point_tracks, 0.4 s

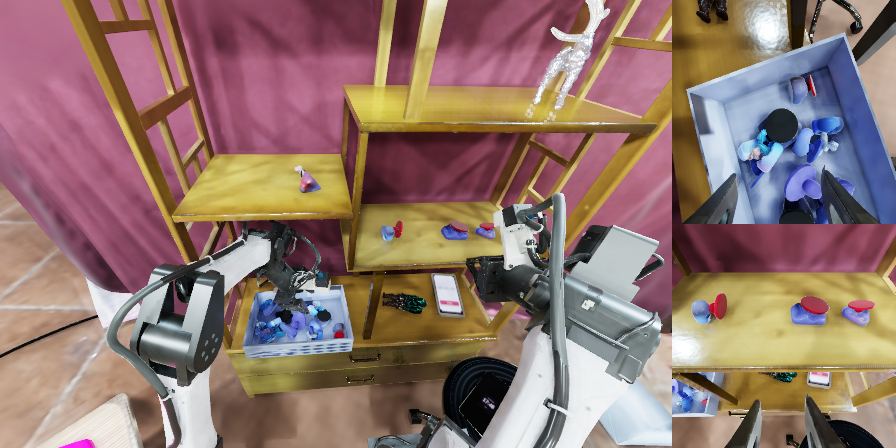R 262 70 475, -9 -19 98, 100 -4 8, 29. L -76 210 716, 51 68 53, -18 68 -71, 57. Camera 724, 3 -78 -63
0: (535.0, 291.5, 0.357)
1: (467.2, 263.2, 0.473)
2: (492.5, 261.9, 0.477)
10: (281.2, 275.0, 0.652)
11: (304.4, 313.4, 0.688)
12: (311.5, 288.3, 0.743)

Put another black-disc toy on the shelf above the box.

0: (534.9, 291.4, 0.357)
1: (466.9, 263.2, 0.473)
2: (492.6, 261.8, 0.477)
10: (296.9, 289.1, 0.682)
11: (318.9, 325.3, 0.717)
12: (324.5, 300.2, 0.773)
